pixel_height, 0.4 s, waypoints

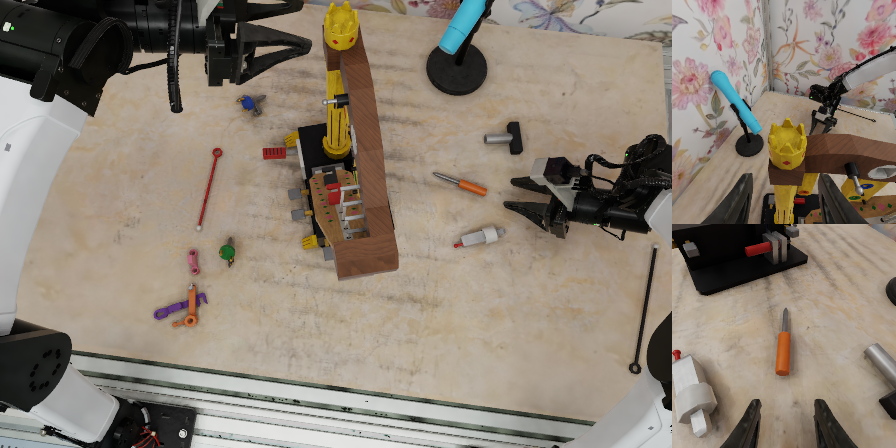R 292 728 240, -81 49 33, 37 0 93, 38. L -43 390 305, 95 27 17, 18 -1 -98, 46. Camera 764, -1 97 25, 100 1 0

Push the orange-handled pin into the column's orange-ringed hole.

R483191013498504493499 L295025374500500500501
